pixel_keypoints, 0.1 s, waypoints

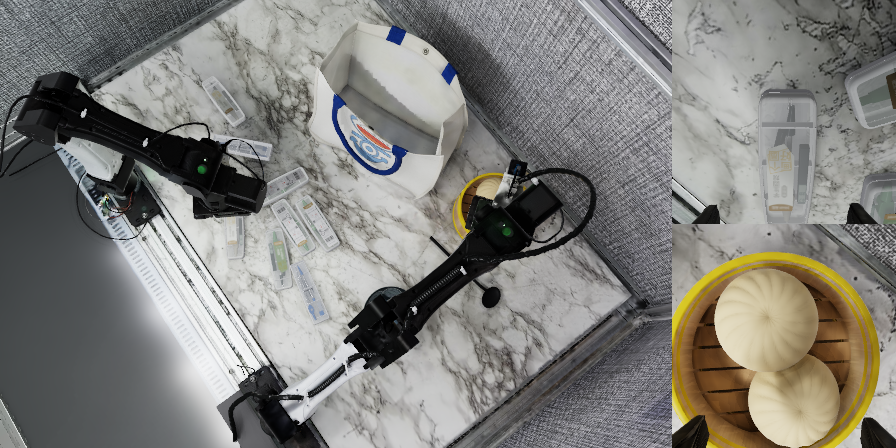R 328 -16 1087, 25 -16 96, 94 26 -20, 78. L -227 -29 1137, -1 28 96, 100 -9 3, 66. Camera 1167, 0 -26 -97

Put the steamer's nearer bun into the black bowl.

R667500511641477511692496506 L382453501415477502371483501
